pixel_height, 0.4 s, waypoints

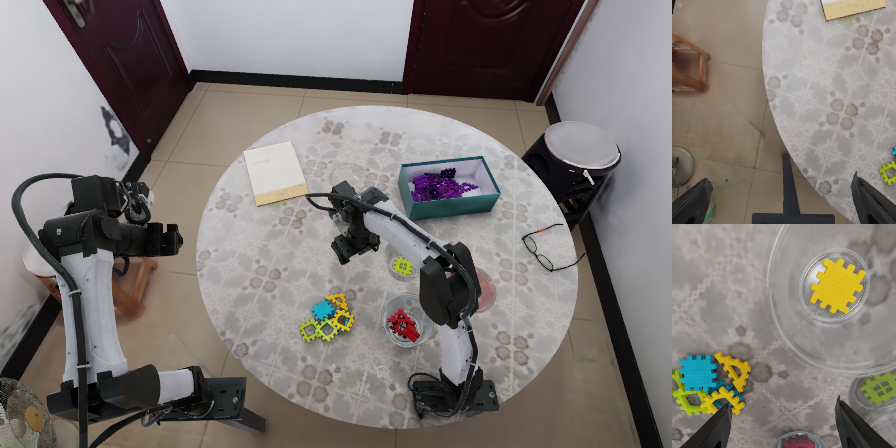R 33 855 476, -9 99 6, 83 4 55, 69. L -397 661 401, 1 88 47, 100 -3 4, 92. Camera 980, -1 83 56, 100 2 0

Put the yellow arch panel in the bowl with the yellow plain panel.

R345309073494439507502 L157243319500500500500
